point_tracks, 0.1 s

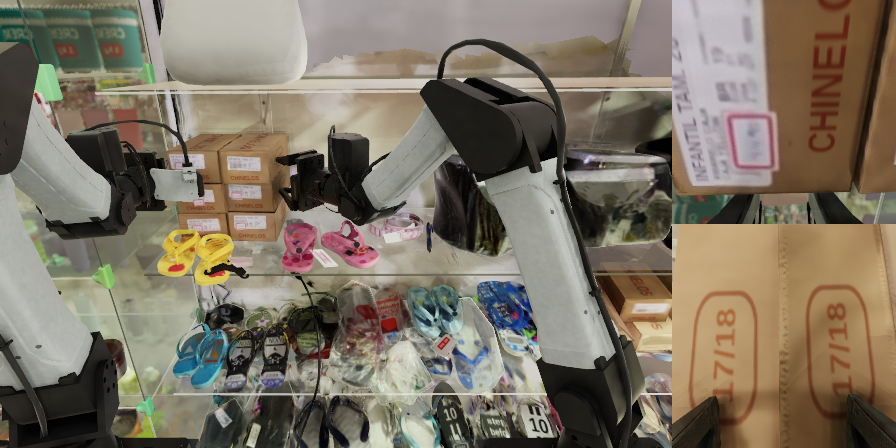R -108 -101 744, -73 -27 62, 1 91 40, 63. L -329 -103 690, 1 -39 92, 0 92 39, 25. Camera 336, -1 -91 -41
0: (325.1, 186.5, 0.669)
1: (281.8, 154.5, 0.727)
2: (284.5, 193.7, 0.761)
10: (129.3, 188.6, 0.580)
11: (165.3, 181.1, 0.699)
12: (160.8, 158.1, 0.681)

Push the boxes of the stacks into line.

0: (318.3, 187.2, 0.670)
1: (274.8, 156.1, 0.728)
2: (278.2, 194.9, 0.761)
10: (134.3, 184.2, 0.585)
11: (167.7, 175.9, 0.703)
12: (163.2, 153.5, 0.685)
